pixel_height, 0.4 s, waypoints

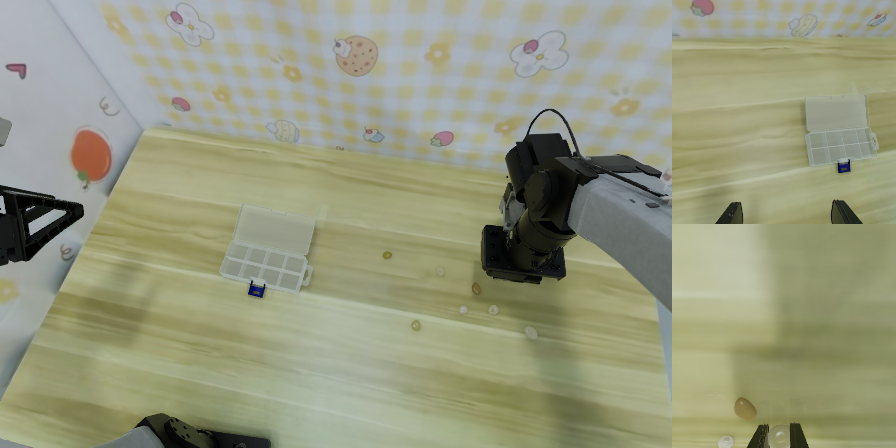R 224 571 175, 0 100 -5, 99 -1 -17, 13. L -341 363 198, 40 71 58, 91 -22 -35, 49. Camera 615, -5 91 42, 100 6 0

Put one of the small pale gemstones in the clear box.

R393262066510500508487 L058207253500500500499
